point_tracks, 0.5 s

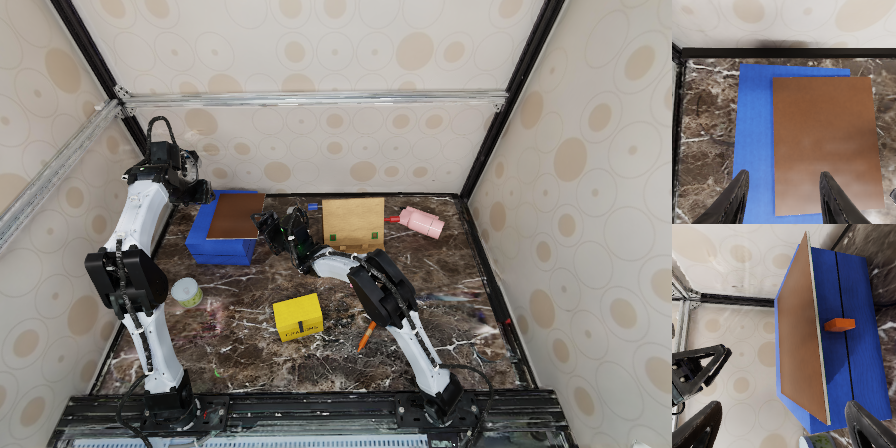R -229 9 945, -76 -33 57, 24 66 71, 90. L -401 -83 932, 8 8 99, 100 -1 -8, 52. Camera 897, 0 -64 -77
0: (287.3, 241.0, 0.877)
1: (253.5, 214.6, 0.907)
2: (268.3, 238.2, 0.984)
10: (180.3, 188.7, 0.813)
11: (214.8, 196.1, 0.929)
12: (191.9, 196.6, 0.935)

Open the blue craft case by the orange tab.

0: (278.2, 238.0, 0.918)
1: (244.9, 211.4, 0.935)
2: (258.2, 233.3, 1.019)
10: (180.3, 188.7, 0.813)
11: (214.7, 196.1, 0.929)
12: (191.9, 196.6, 0.935)
